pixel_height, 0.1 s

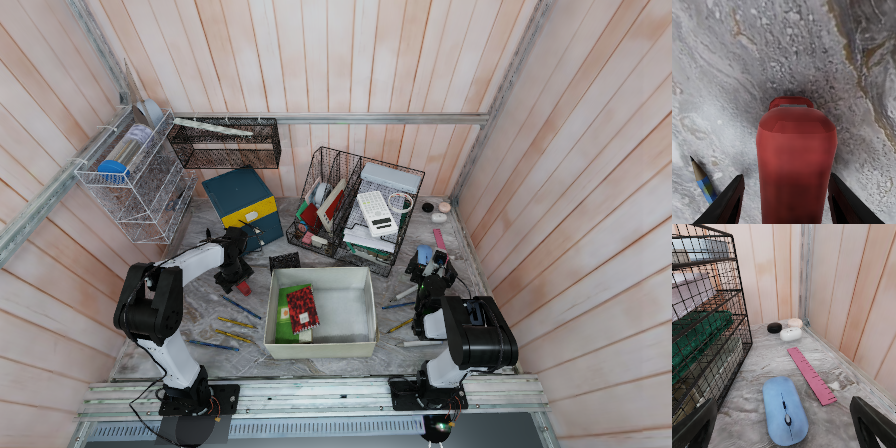R 307 764 483, 33 10 94, 94 5 -34, 97. L -334 867 452, -12 99 11, 69 0 72, 61. Camera 886, 0 77 63, 100 0 0

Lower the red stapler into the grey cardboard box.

R432259122 L238282016502500500499
